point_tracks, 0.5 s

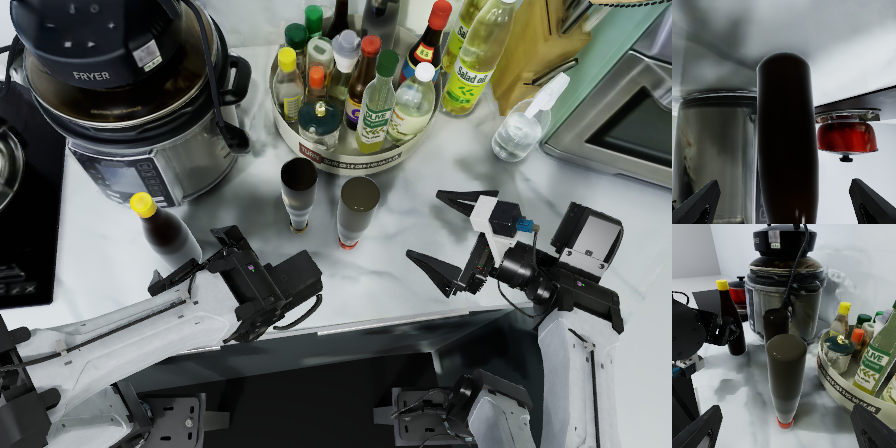R 125 3 645, -88 -41 24, 47 -81 34, 94. L -212 46 702, -59 -35 72, -74 59 -32, 95. Camera 802, 6 -37 -93
0: (518.6, 265.0, 0.615)
1: (412.6, 262.1, 0.625)
2: (447.7, 191.9, 0.664)
10: (224.2, 293.9, 0.615)
11: (154.4, 280.6, 0.683)
12: (221.2, 232.1, 0.720)

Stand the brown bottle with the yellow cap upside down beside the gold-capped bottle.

0: (518.6, 265.0, 0.615)
1: (412.5, 262.2, 0.625)
2: (447.7, 191.8, 0.664)
10: (205.5, 274.1, 0.657)
11: (143.2, 263.6, 0.728)
12: (205.0, 216.2, 0.760)
